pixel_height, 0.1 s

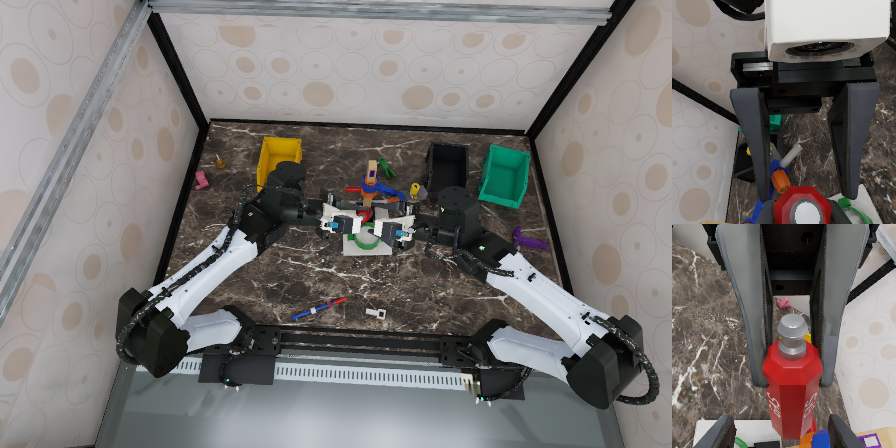R 83 701 382, -88 31 37, 11 -62 78, 54. L 51 679 377, 94 31 10, -13 63 -76, 27. Camera 978, 0 89 47, 100 0 0

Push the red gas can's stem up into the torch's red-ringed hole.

R371214281504502502501 L361216300500500500473
